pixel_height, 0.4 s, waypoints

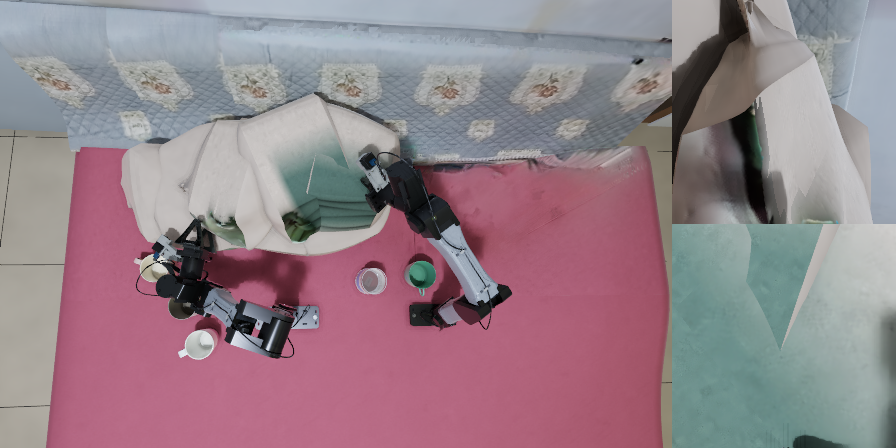R 157 934 258, -51 72 47, 70 3 71, 0. L -281 1032 145, 16 5 99, -6 -100 6, 92. Camera 1220, 9 98 15, 100 -9 0

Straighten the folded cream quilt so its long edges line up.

R368183260495505491500 L205213179497501490501
